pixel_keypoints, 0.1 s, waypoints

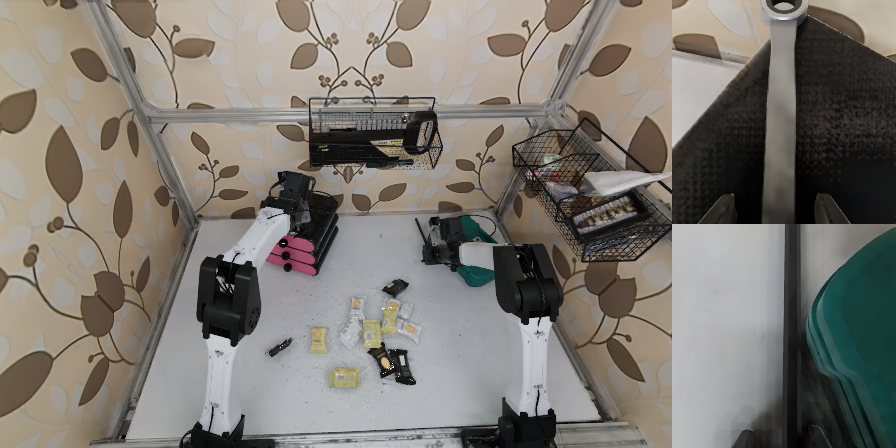R 318 100 1089, -8 11 99, 99 -10 9, 24. L -139 -32 969, -17 -2 98, 97 -18 17, 40. Camera 870, 0 -69 -72

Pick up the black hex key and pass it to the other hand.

R608539507589539507598538506 L455482498464482498444487499
